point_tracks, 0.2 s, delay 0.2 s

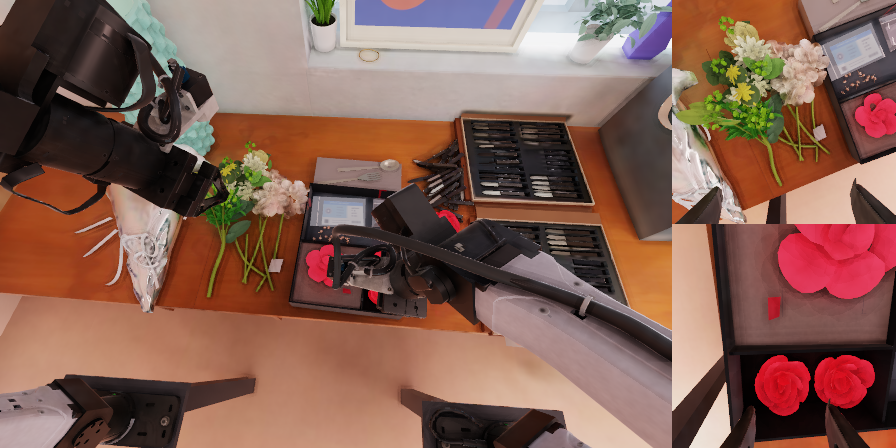R 85 106 504, -20 30 93, 13 -94 33, 42. L -188 -55 399, 21 10 97, 88 42 -23, 78. Camera 572, -3 -43 -90
0: (417.8, 276.8, 0.392)
1: (384.4, 305.1, 0.494)
2: (387.0, 268.5, 0.514)
10: (112.6, 153.1, 0.282)
11: (225.2, 197.7, 0.387)
12: (169.4, 169.5, 0.410)

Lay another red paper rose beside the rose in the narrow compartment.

0: (460.5, 247.0, 0.337)
1: (400.4, 273.5, 0.445)
2: (427.7, 231.7, 0.463)
10: (112.6, 153.0, 0.282)
11: (225.3, 197.7, 0.387)
12: (169.3, 169.4, 0.410)
